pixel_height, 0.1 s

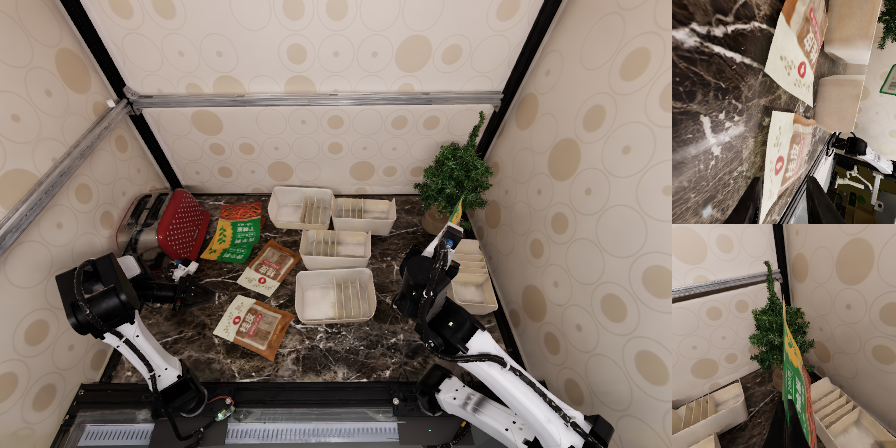R 235 527 385, 51 3 86, 85 12 -51, 0. L -383 820 385, 85 51 15, 51 -86 4, 32. Camera 889, 0 78 63, 100 0 0

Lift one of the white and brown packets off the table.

R452244348493505506499 L211301056496501494501
